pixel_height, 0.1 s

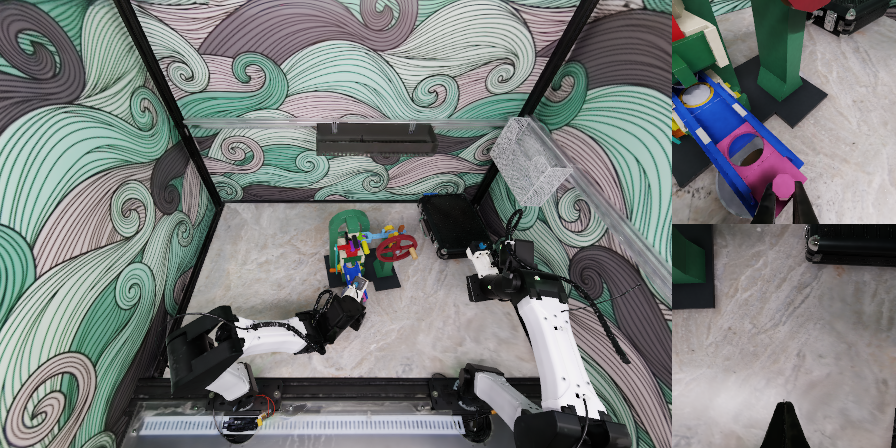R 378 696 361, -7 88 46, 99 0 15, 0. L 71 785 362, 49 52 70, 82 -1 -57, 13. Camera 887, 0 76 64, 100 0 0

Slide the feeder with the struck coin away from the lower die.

R471286190500500500501 L359302102499499501498
